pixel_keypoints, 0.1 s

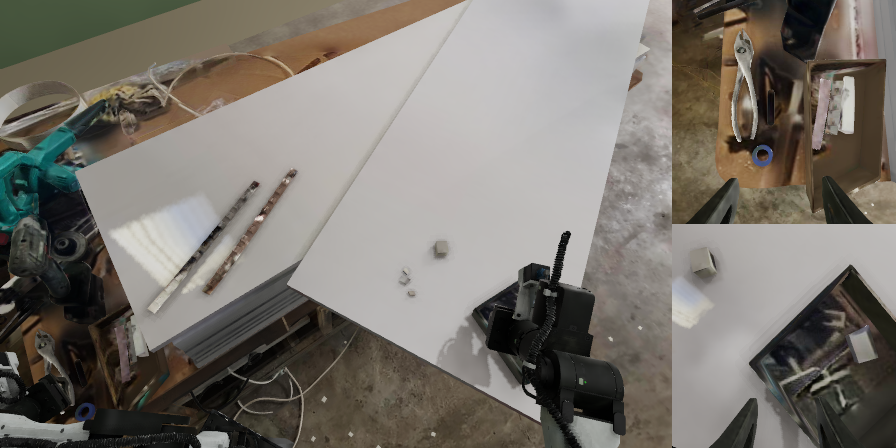R 302 172 670, 11 -3 99, 97 22 -11, 42. L -554 323 721, -27 2 96, 83 -50 24, 59. Camera 970, 0 -50 -86

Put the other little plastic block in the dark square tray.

R683646532639608526676619527 L175787460235725466198762473
